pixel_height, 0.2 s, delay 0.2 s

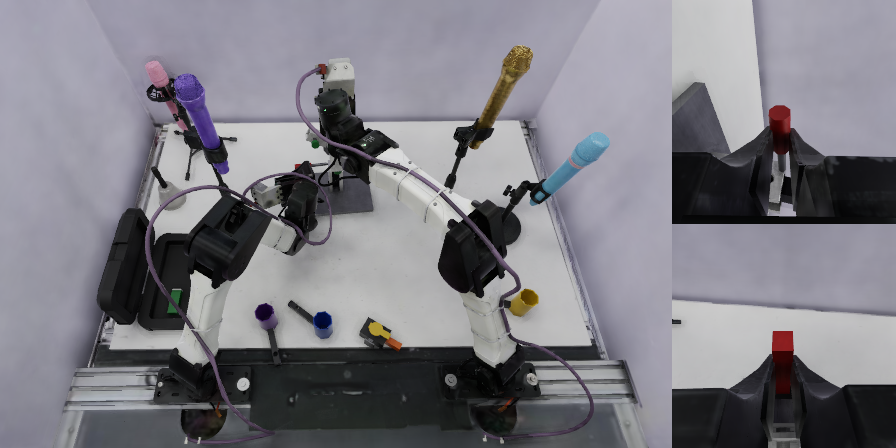R -13 659 685, -10 26 96, 99 0 11, 14. L -94 845 676, -25 16 96, -1 -99 16, 15. Camera 948, -1 86 51, 100 1 0

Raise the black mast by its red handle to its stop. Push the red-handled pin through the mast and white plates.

R333113289500500500486 L310172091499504498485
